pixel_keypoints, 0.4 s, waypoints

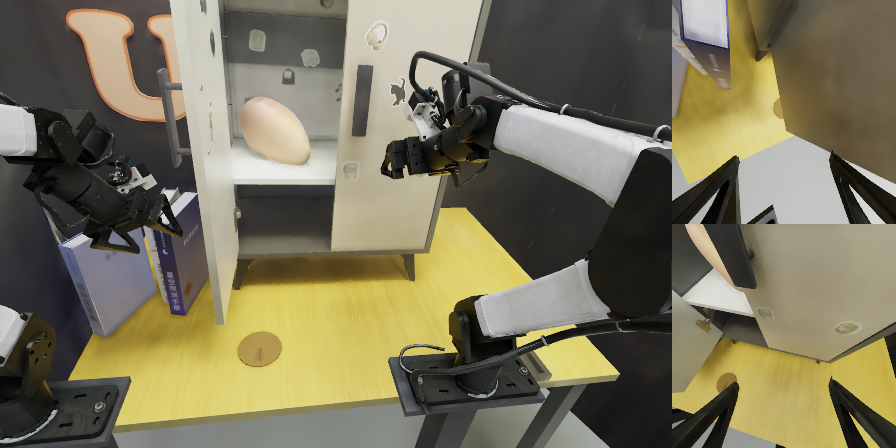R 136 -110 694, -35 10 93, 92 -14 36, 91. L -318 27 632, 41 56 72, 91 -31 -28, 92. Camera 683, 7 -85 -52

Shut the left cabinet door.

R609389500543421497595413501 L259462499345508498297538499
